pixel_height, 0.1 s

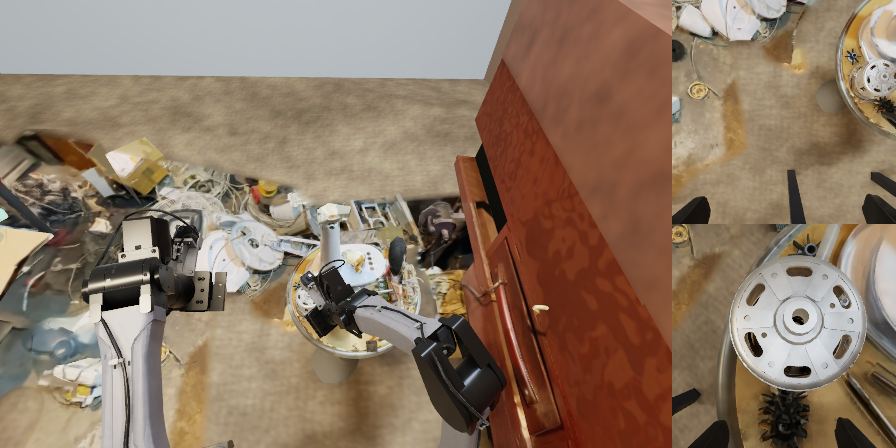R -21 832 411, -32 87 38, 74 -2 67, 64. L -254 582 329, 1 89 46, 100 -2 2, 92. Camera 893, 1 75 66, 100 -2 0

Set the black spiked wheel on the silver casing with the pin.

R322314062500500500499 L199293311
